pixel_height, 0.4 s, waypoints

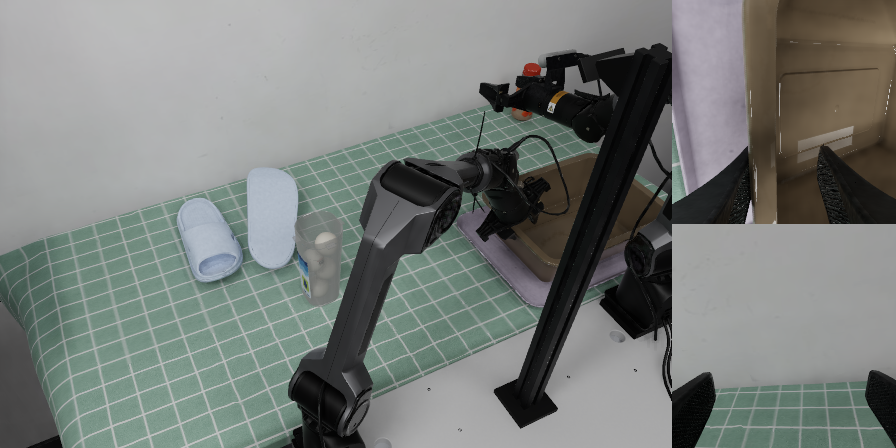R 334 660 1094, -54 18 82, 84 15 51, 99. L 332 783 816, 43 84 32, 76 -53 37, 39. Camera 872, 0 69 72, 100 0 0

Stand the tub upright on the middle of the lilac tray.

R504085212500500500501 L516226100498502502501
